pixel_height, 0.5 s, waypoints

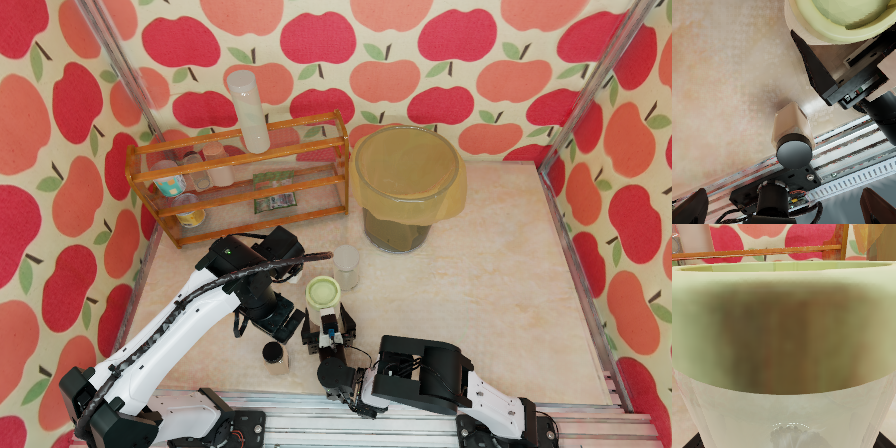R -45 859 343, -19 2 98, 98 3 19, 77. L -144 719 268, 1 100 3, 85 1 -53, 95. Camera 919, -2 82 57, 100 2 0

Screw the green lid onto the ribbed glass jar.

R324304096502503507484 L270321202501498497501
